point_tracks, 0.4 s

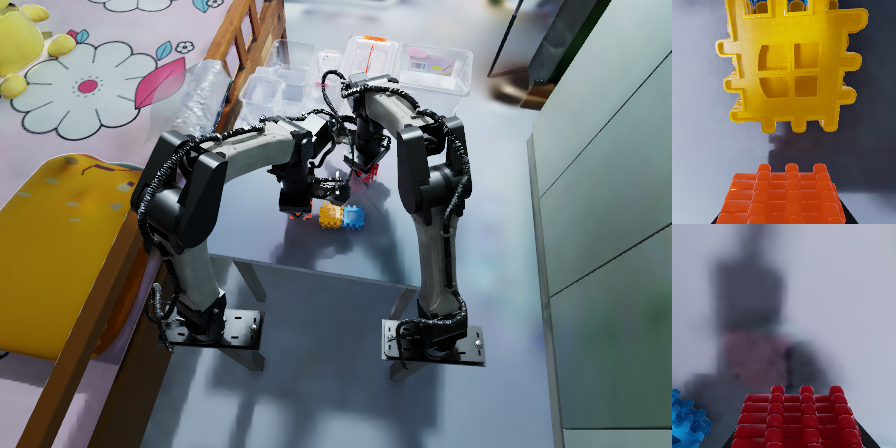R 71 -133 947, 0 47 88, 61 -70 37, 49. L -83 -41 902, 0 46 89, -8 89 -45, 49. Camera 828, 0 -46 -89
0: (369.2, 136.5, 0.841)
1: (356.9, 178.7, 0.934)
2: (373.5, 160.4, 0.960)
10: (295.2, 177.1, 0.795)
11: (298.3, 219.4, 0.886)
12: (301.9, 193.5, 0.917)

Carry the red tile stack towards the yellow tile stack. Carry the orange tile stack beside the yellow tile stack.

0: (369.2, 136.1, 0.841)
1: (358.2, 176.8, 0.936)
2: (372.2, 161.5, 0.958)
10: (298.2, 181.4, 0.809)
11: (301.0, 221.0, 0.902)
12: (303.3, 199.6, 0.929)
